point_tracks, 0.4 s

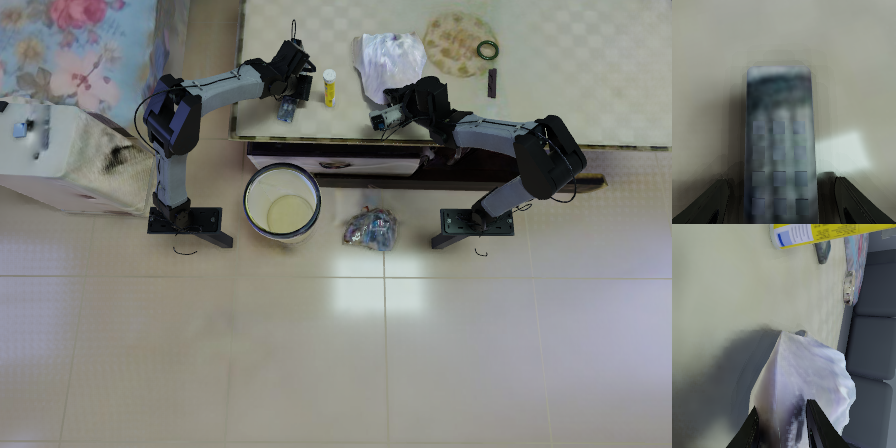R 147 -360 975, -55 -55 63, -24 -62 -75, 29. L -122 -422 1039, 13 -36 92, 97 26 -4, 73. Camera 1409, 0 -21 -98
0: (417.8, 111.1, 0.899)
1: (389.2, 104.3, 0.993)
2: (387.0, 88.6, 0.956)
10: (284.7, 83.6, 0.929)
11: (310.4, 87.9, 1.038)
12: (280.6, 80.3, 1.041)

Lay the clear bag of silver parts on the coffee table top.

0: (416.1, 116.7, 0.925)
1: (389.1, 112.8, 1.027)
2: (385.9, 92.2, 0.977)
10: (282.9, 77.2, 0.905)
11: (309.3, 81.9, 1.014)
12: (278.7, 74.2, 1.017)
